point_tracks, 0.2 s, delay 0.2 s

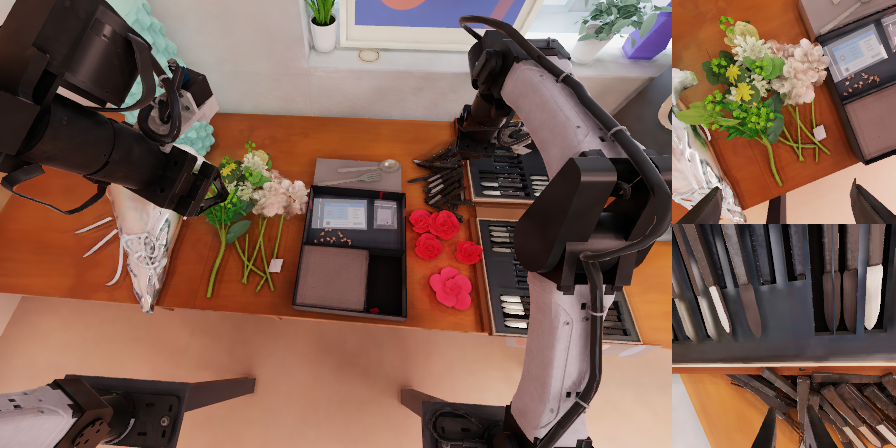R 279 -155 632, 16 26 95, -21 95 -22, 16. L -188 -55 399, 21 11 97, 88 42 -23, 78. Camera 572, -3 -43 -90
0: (483.9, 118.0, 0.518)
1: (467.2, 144.1, 0.636)
2: (465.3, 159.4, 0.628)
10: (112.7, 153.1, 0.282)
11: (225.1, 197.7, 0.388)
12: (169.5, 169.6, 0.410)

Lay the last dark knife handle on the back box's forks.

0: (481.1, 122.3, 0.532)
1: (465.4, 148.3, 0.650)
2: (463.9, 163.1, 0.641)
10: (112.8, 153.0, 0.282)
11: (225.2, 197.9, 0.388)
12: (169.3, 169.6, 0.411)
